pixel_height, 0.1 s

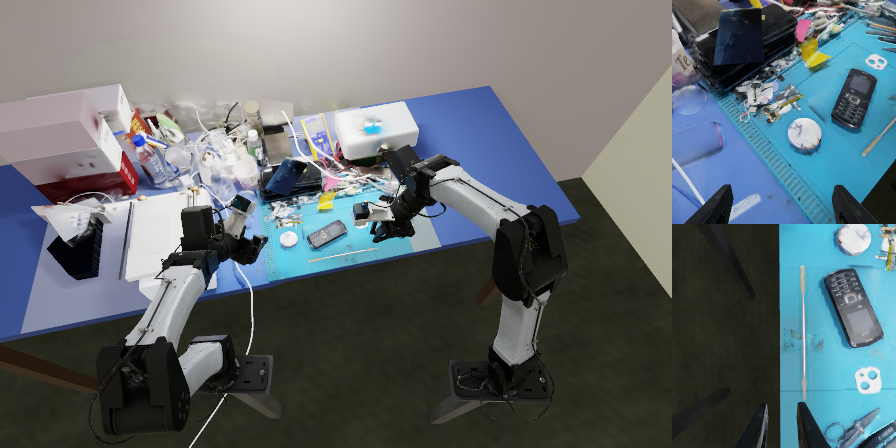R 78 781 472, -52 85 -11, -21 0 98, 22. L -222 780 478, 38 64 67, 87 0 -50, 66. Camera 910, -2 84 54, 100 2 0

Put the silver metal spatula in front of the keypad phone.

done
